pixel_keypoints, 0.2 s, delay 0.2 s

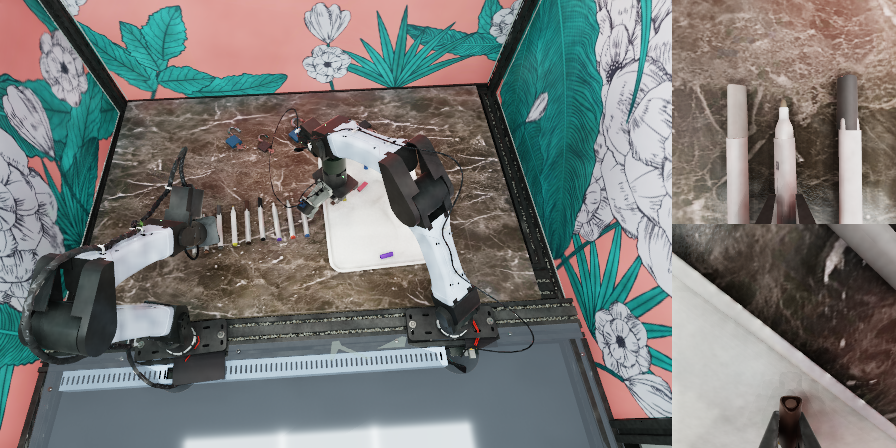R 2 -67 1011, 4 48 87, -70 -61 37, 11. L -336 23 978, -9 0 100, 97 -20 9, 11. Camera 888, -2 -47 -88

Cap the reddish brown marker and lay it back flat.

R499411476501458479500449478 L350492455376496458369498462
